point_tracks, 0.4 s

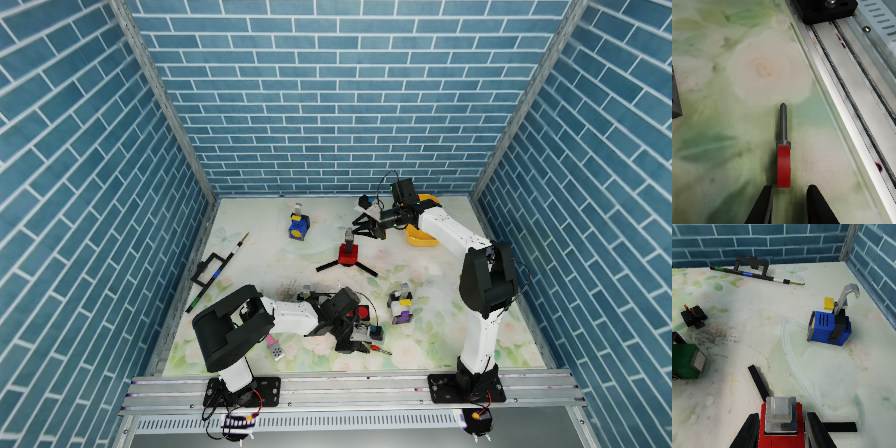R 64 11 880, -88 24 42, 8 -78 62, 32. L 91 361 812, 68 62 40, -28 71 -64, 24. Camera 877, 1 -64 -77
0: (392.1, 218.2, 0.830)
1: (355.7, 234.1, 0.864)
2: (356.3, 221.3, 0.896)
10: (339.4, 327.1, 0.765)
11: (365.1, 354.0, 0.798)
12: (368.2, 338.9, 0.826)

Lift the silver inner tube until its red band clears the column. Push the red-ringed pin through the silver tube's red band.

0: (391.3, 220.1, 0.835)
1: (355.3, 235.8, 0.871)
2: (356.1, 223.4, 0.902)
10: (341.1, 325.6, 0.762)
11: (367.9, 352.2, 0.794)
12: (370.7, 337.5, 0.822)
